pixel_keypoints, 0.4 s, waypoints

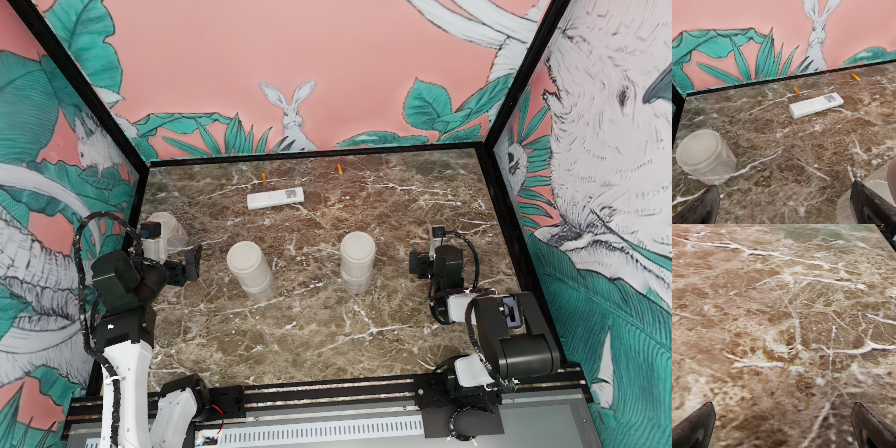R 265 74 1042, 3 -44 90, 100 -7 -6, 91. L -350 49 833, 15 -56 81, 99 13 -10, 91. Camera 992, -2 -49 -87

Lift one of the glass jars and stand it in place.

L331656502393611467354577491
